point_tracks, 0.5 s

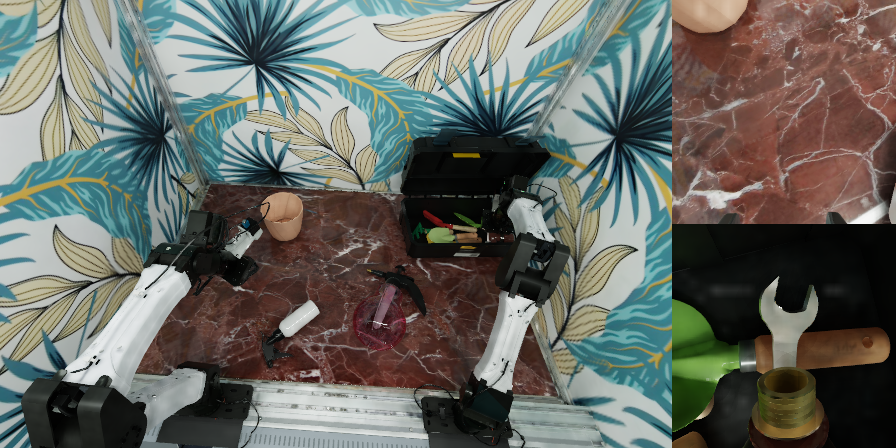R 536 18 992, 22 33 92, 96 11 -27, 27. L -223 105 739, 29 17 94, 83 44 -34, 42. Camera 817, 3 -63 -77
0: (503.3, 217.0, 0.881)
1: (484.9, 228.6, 0.998)
2: (500.2, 230.2, 0.985)
10: (216.9, 262.8, 0.626)
11: (257.6, 271.0, 0.729)
12: (240.0, 259.2, 0.749)

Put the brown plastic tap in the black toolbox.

0: (501.0, 218.4, 0.891)
1: (480.4, 229.4, 1.009)
2: (500.6, 231.5, 0.993)
10: (217.0, 262.8, 0.626)
11: (257.7, 271.1, 0.729)
12: (240.1, 259.3, 0.749)
